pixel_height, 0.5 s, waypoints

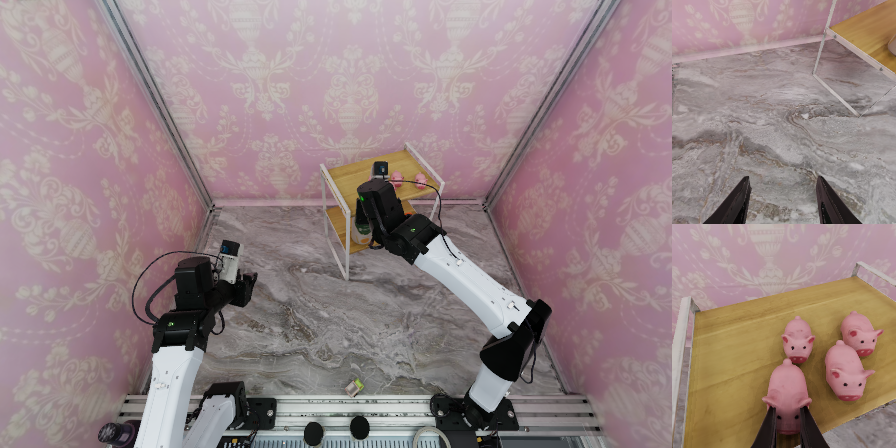R 92 546 530, -3 42 91, 100 2 2, 17. L -236 657 371, 22 60 77, 97 -2 -26, 49. Camera 906, -1 77 63, 100 1 0

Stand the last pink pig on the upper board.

R372201348498500498483 L244275254502500501501
